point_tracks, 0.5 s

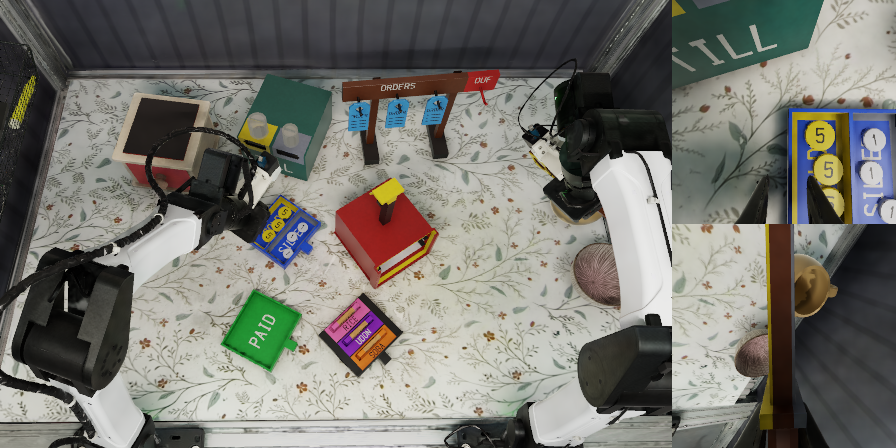R 383 -40 782, 45 23 86, 72 -67 -20, 18. L -146 -22 978, 31 -3 95, 81 54 -24, 24. Camera 928, 1 -40 -92
0: (587.4, 172.4, 0.678)
1: (579.8, 206.2, 0.785)
2: (600.2, 189.3, 0.778)
10: (226.4, 213.1, 0.863)
11: (267.7, 218.4, 0.972)
12: (249.7, 206.0, 0.983)

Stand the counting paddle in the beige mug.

0: (626.2, 164.9, 0.695)
1: (634.8, 198.6, 0.788)
2: (642.6, 187.4, 0.786)
10: (229.2, 215.9, 0.875)
11: (268.7, 221.4, 0.985)
12: (250.9, 209.1, 0.995)
